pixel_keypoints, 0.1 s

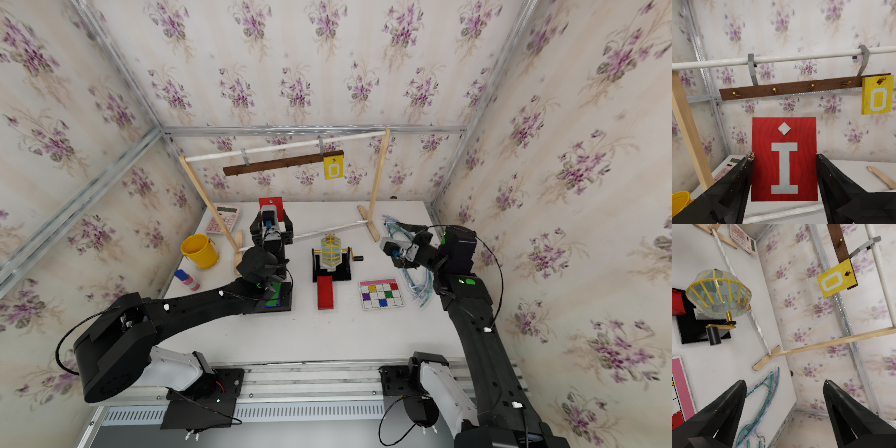R 174 38 638, -52 -38 76, 25 -92 -29, 78. L -185 -29 633, -18 -86 47, 98 -10 20, 63. Camera 791, 1 -64 -77

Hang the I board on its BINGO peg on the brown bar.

R593552501552548500563497502 L439527506445465478420471482
